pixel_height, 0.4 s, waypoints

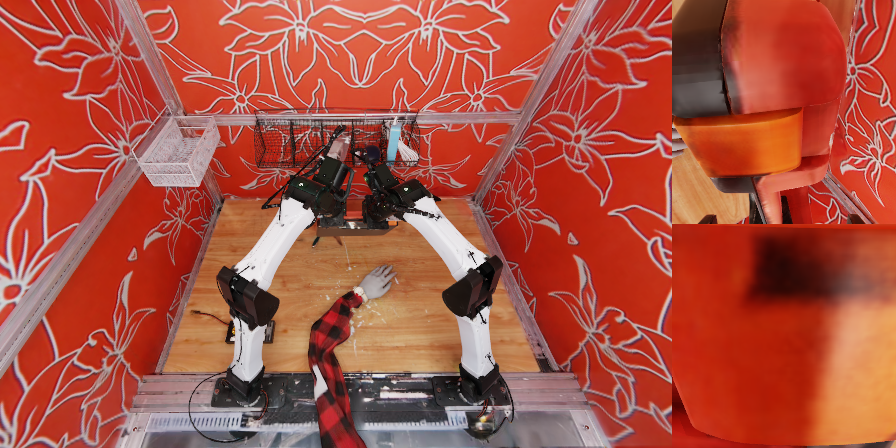R 92 648 561, -28 86 44, 5 47 -88, 15. L 11 602 543, 28 82 50, 0 -53 85, 57. Camera 882, 0 77 64, 100 0 0

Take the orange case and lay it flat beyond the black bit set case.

R365218226502503498485 L341213276500500500499
